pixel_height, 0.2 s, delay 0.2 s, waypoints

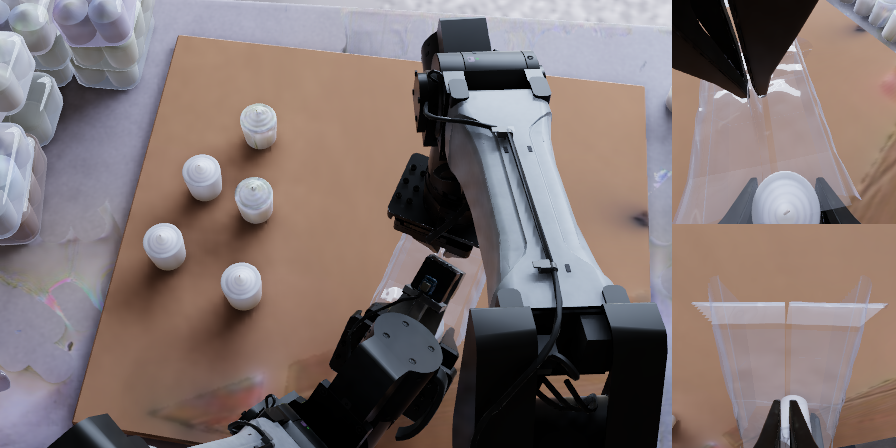R 103 722 328, 0 100 -1, 92 -1 -40, 8. L 85 761 260, 45 59 67, 83 0 -55, 43. Camera 806, 0 90 44, 100 0 0

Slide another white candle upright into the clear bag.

R444245084500500500492 L396353055500500500519
